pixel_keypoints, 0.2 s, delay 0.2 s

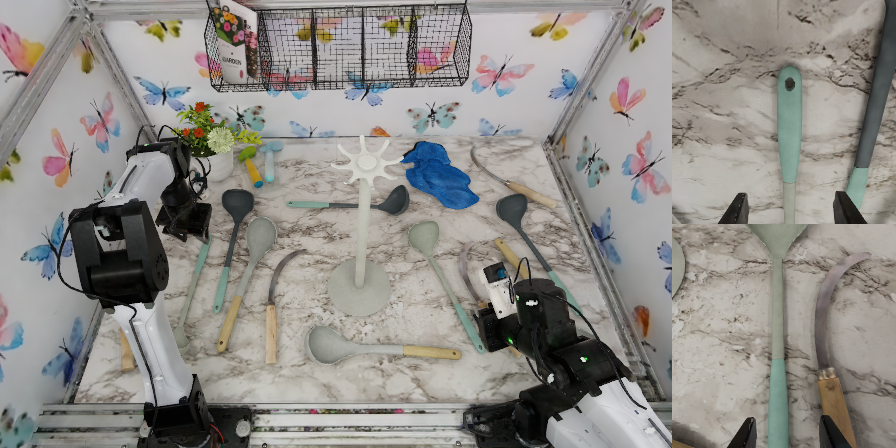R 288 170 781, -19 -10 98, 95 -27 16, 36. L -322 31 909, -2 61 79, 100 9 -4, 44. Camera 835, -2 -56 -83

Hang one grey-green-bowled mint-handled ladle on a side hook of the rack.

R686663500635635501658624499 L345470498376525496345520497
